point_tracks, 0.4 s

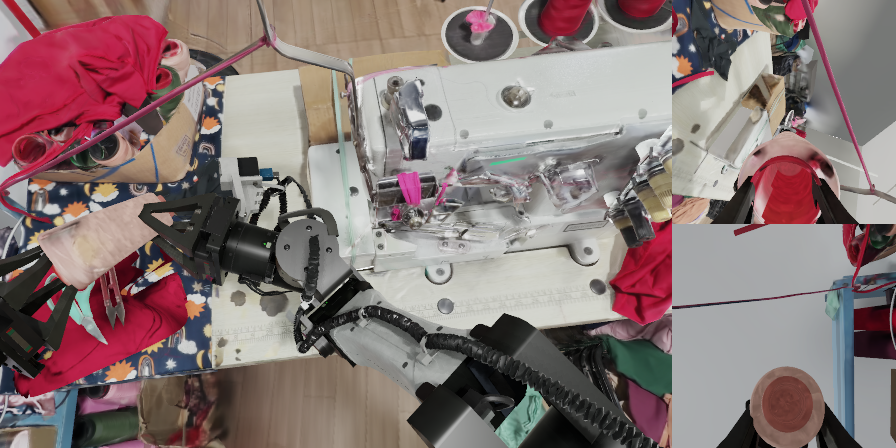R -199 -2 466, -96 -29 -6, -19 46 87, 38. L -274 42 426, 38 -66 65, -6 -72 -69, 39. Camera 649, -1 -40 -92
0: (259.5, 253.9, 0.473)
1: (147.5, 209.0, 0.441)
2: (157.0, 234.0, 0.491)
10: (-59.2, 373.3, 0.348)
11: (43.6, 245.8, 0.406)
12: (73.5, 284.7, 0.446)

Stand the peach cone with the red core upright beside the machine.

0: (275.0, 245.6, 0.484)
1: (170.5, 210.3, 0.473)
2: (174.0, 218.3, 0.491)
10: (-59.2, 373.3, 0.348)
11: (31.9, 230.7, 0.392)
12: (82.4, 297.0, 0.461)
